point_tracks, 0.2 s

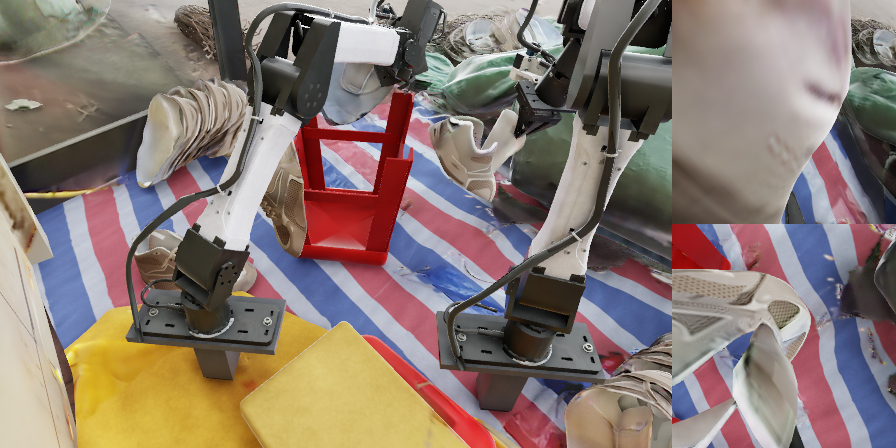R 336 -167 846, -22 52 83, 96 -2 27, 3. L 126 -339 1012, -2 -24 97, 94 -33 -6, 9. Camera 734, 0 -75 -66
0: (562.1, 81.0, 0.747)
1: (515.6, 131.7, 0.843)
2: (526.6, 132.1, 0.849)
10: (402.9, 62.4, 0.896)
11: (400.2, 65.3, 1.011)
12: (387.6, 70.0, 1.013)

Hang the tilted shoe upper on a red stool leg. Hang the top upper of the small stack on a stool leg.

0: (559.6, 73.3, 0.752)
1: (511.9, 123.0, 0.849)
2: (521.7, 125.5, 0.853)
10: (388.3, 67.8, 0.907)
11: (377.5, 67.9, 1.021)
12: (369.9, 73.0, 1.021)
